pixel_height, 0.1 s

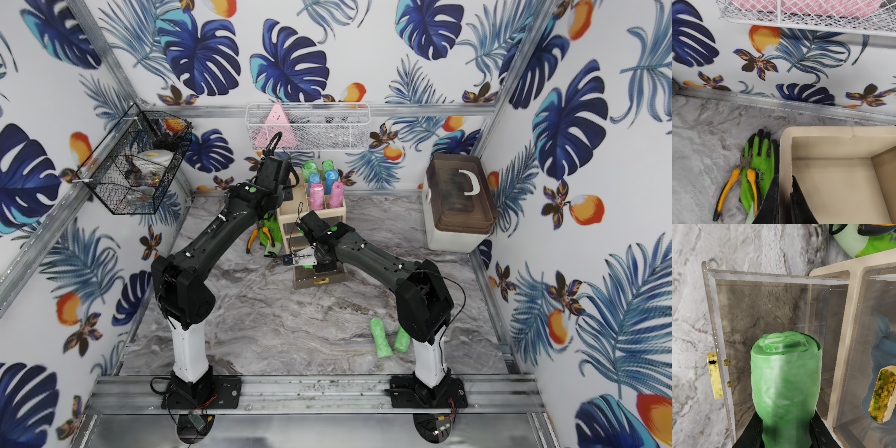R -53 762 464, -18 92 35, -17 -38 91, 27. L -190 612 637, -16 57 81, 98 1 18, 8. Camera 886, 0 78 62, 100 0 0

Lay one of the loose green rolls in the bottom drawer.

R318259125501500502473 L276187274500500500492
